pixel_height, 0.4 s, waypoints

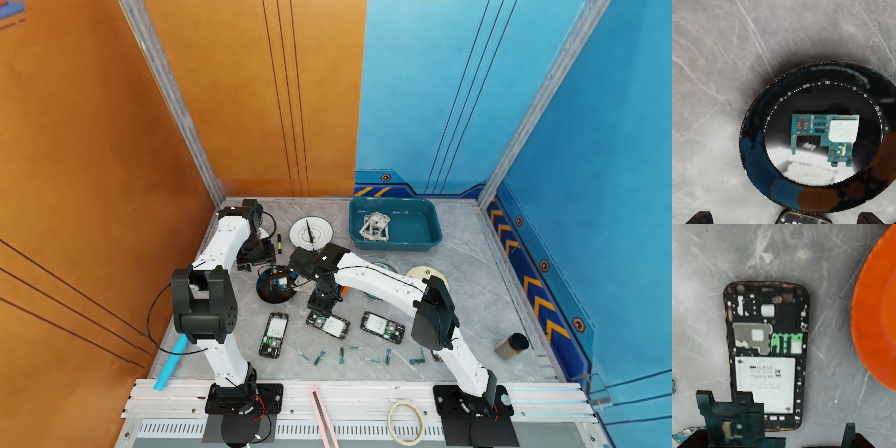R -27 771 347, -5 100 2, 42 0 91, 58. L -235 753 468, 1 100 4, 97 -2 24, 66. Camera 874, 0 76 65, 100 0 0

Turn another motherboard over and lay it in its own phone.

R330309098496500492493 L260271118493500501501
